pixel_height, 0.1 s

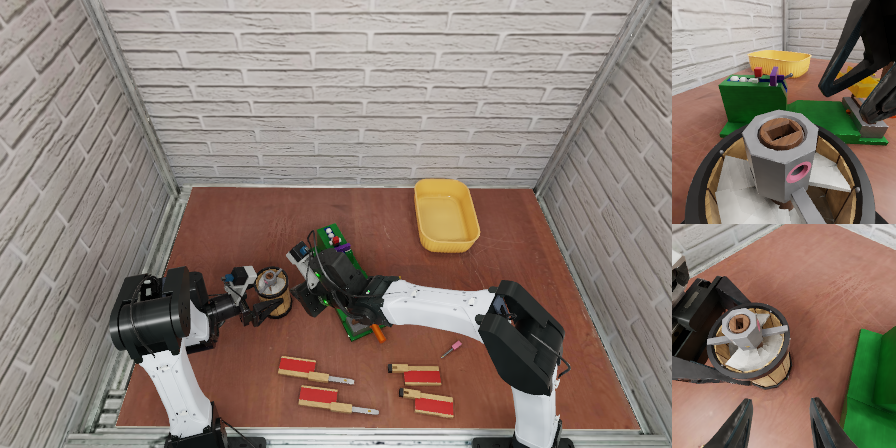R -74 770 450, -61 62 50, 67 7 74, 44. L -152 821 470, 86 14 49, 49 0 -87, 72. Camera 901, 0 77 63, 100 0 0

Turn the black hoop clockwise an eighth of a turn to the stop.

R309260198495515514502 L271290080500500500517
